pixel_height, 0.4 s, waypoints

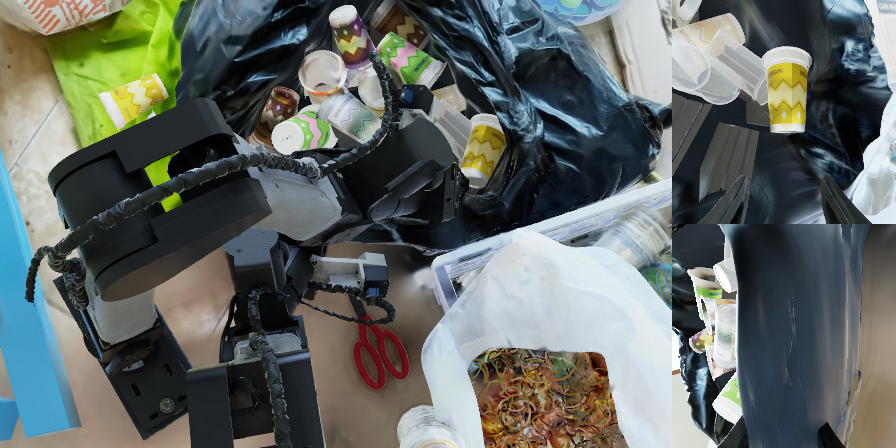R -23 948 241, 32 58 75, -13 81 -57, 34. L 128 900 273, 59 75 30, 81 -53 -26, 52. Camera 1049, 0 97 24, 100 0 0

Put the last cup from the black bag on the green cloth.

R318220101500500500497 L455169155508496493501
